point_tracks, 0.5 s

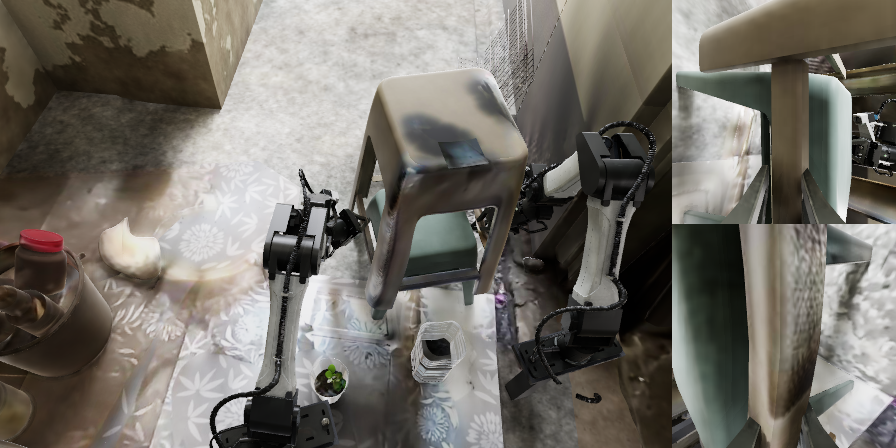R 374 10 1229, -66 31 69, 75 25 61, 22. L 68 -1 1222, 68 -18 71, 55 -52 -66, 25. Camera 1264, 0 -55 -84
0: (519.3, 213.3, 1.146)
1: (472.7, 225.9, 1.216)
2: (481.7, 229.8, 1.241)
10: (330.4, 232.4, 1.137)
11: (366.8, 219.2, 1.208)
12: (356.8, 228.0, 1.237)

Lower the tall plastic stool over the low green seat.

0: (516.4, 216.1, 1.162)
1: (471.6, 227.0, 1.236)
2: (475.5, 228.7, 1.249)
10: (330.3, 232.2, 1.149)
11: (364.0, 220.3, 1.226)
12: (359.7, 224.0, 1.239)
